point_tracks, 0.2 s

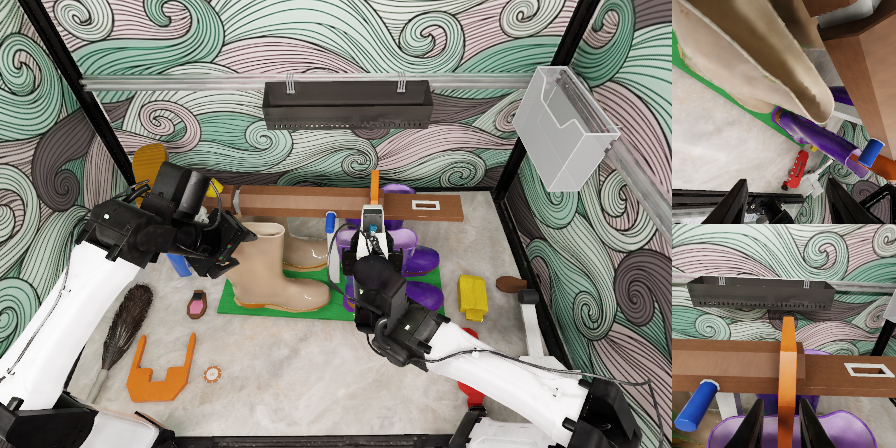R 66 5 708, 5 -74 67, 100 0 -8, 27. L -172 45 706, 42 18 89, 61 -78 -13, 57. Camera 888, -1 -64 -77
0: (372.2, 281.4, 0.628)
1: (359.0, 226.7, 0.710)
2: (384.3, 226.8, 0.707)
10: (193.4, 238.9, 0.599)
11: (254.6, 232.3, 0.701)
12: (230.5, 264.7, 0.711)

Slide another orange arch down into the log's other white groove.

0: (374.6, 282.0, 0.623)
1: (362.0, 226.3, 0.704)
2: (387.9, 226.9, 0.700)
10: (183.9, 250.2, 0.607)
11: (242.0, 244.0, 0.714)
12: (218.7, 277.6, 0.716)
